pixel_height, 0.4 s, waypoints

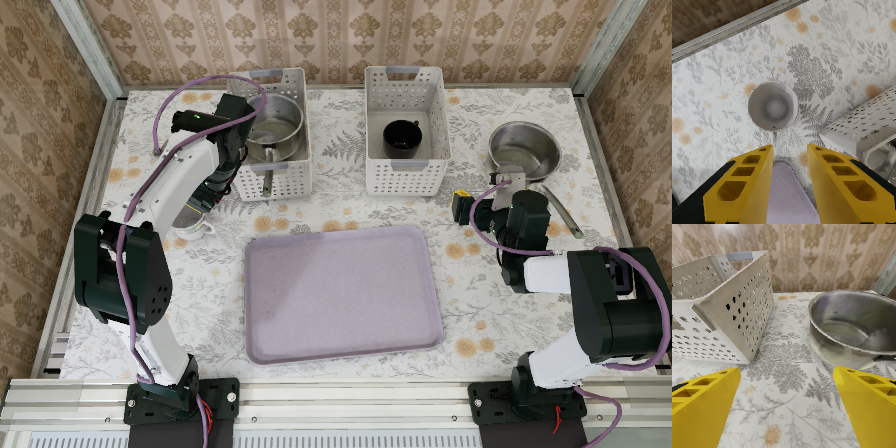R 298 869 547, -13 40 91, 99 6 11, 94. L -251 803 511, -39 90 21, 41 -4 91, 33. Camera 956, 0 88 48, 100 0 0

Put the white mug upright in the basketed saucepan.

R486193087 L181207142512463507501
